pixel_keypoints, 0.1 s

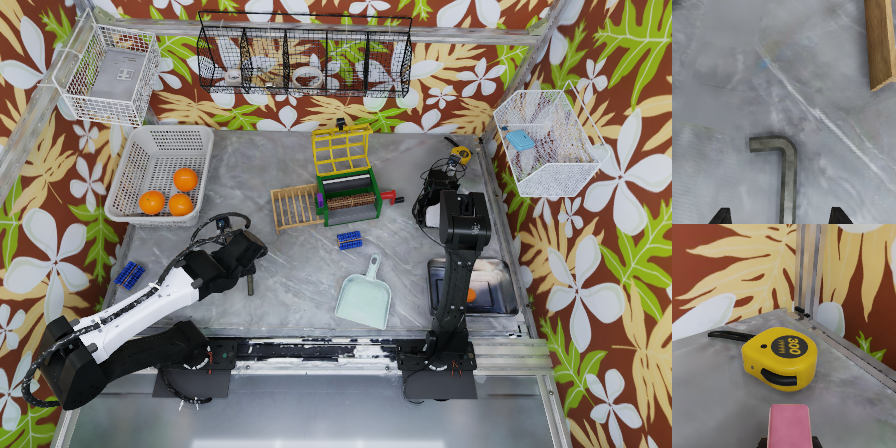R 373 -172 1175, 55 -61 56, 82 50 -26, 16. L -253 83 929, -13 -14 98, 98 -16 11, 45. Camera 981, 2 -49 -87

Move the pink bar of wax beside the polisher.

R599450458609416463617422464 L395566500417545500388551500
